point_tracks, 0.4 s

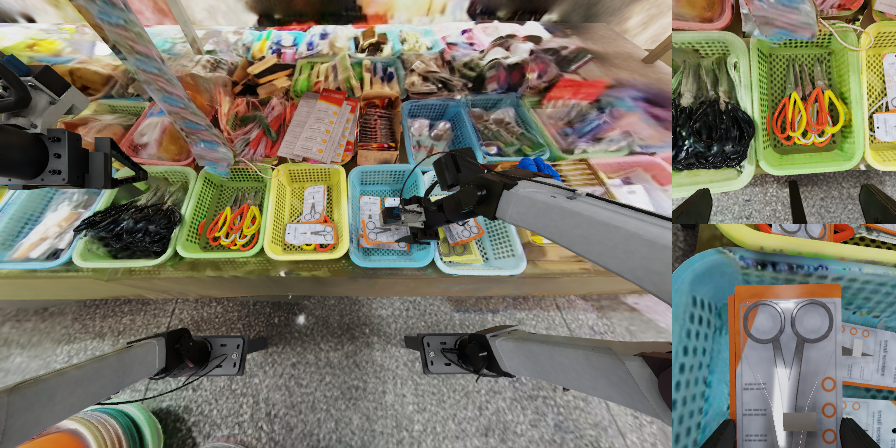R 159 11 518, -50 28 82, -8 -96 28, 63. L -363 -80 323, 2 -1 100, 100 0 -2, 92. Camera 575, -1 -46 -89
0: (440.4, 213.2, 0.419)
1: (400.1, 244.0, 0.506)
2: (394.8, 213.0, 0.529)
10: (-24.4, 146.0, 0.203)
11: (145.2, 174.3, 0.321)
12: (77.8, 174.8, 0.324)

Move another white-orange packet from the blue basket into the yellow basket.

0: (415.6, 198.7, 0.387)
1: (378.3, 234.4, 0.474)
2: (374.6, 205.2, 0.499)
10: (-24.7, 145.9, 0.203)
11: (145.2, 174.2, 0.321)
12: (77.7, 174.7, 0.324)
